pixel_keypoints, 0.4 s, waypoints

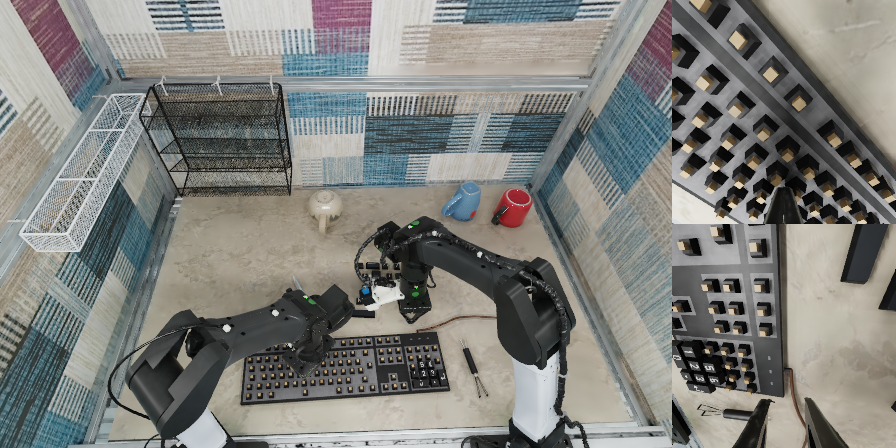R 170 208 886, 6 77 64, -2 -64 77, 26. L -55 316 865, 0 65 76, 66 -57 49, 0. Camera 899, -2 -63 -78

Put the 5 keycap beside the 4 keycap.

R596653431592717436586684444 L474679517481705516474715517
